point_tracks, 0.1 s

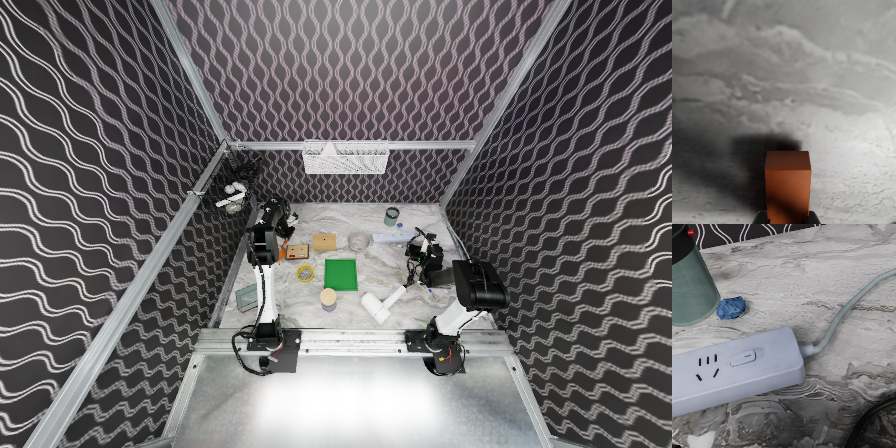R 401 108 966, 9 -45 89, 98 21 1, 93. L -262 77 1056, 1 62 79, 89 35 -29, 15. Camera 887, -1 -63 -78
0: (426.0, 261.3, 0.859)
1: (406.9, 243.7, 0.965)
2: (429.6, 248.5, 0.966)
10: (281.6, 224.6, 0.962)
11: (289.5, 239.6, 1.051)
12: (284.1, 237.2, 1.061)

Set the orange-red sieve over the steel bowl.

0: (425.1, 262.5, 0.852)
1: (406.0, 245.5, 0.959)
2: (427.0, 250.1, 0.963)
10: (281.3, 223.3, 0.954)
11: (288.8, 238.4, 1.044)
12: (284.3, 236.4, 1.052)
